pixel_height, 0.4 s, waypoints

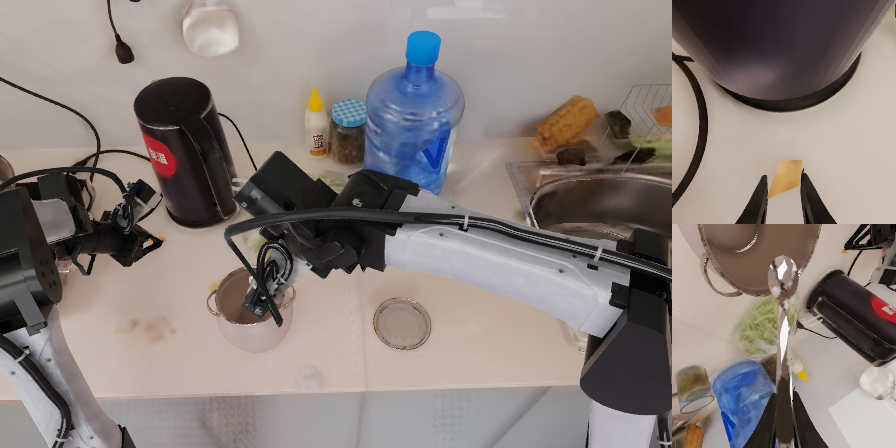R -58 505 402, -26 73 64, -78 -54 30, 10. L -364 711 548, 39 75 53, 80 1 -60, 24. Camera 725, 0 77 64, 100 0 0

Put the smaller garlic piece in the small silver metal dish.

R269255174507488471493 L152242011498500500494
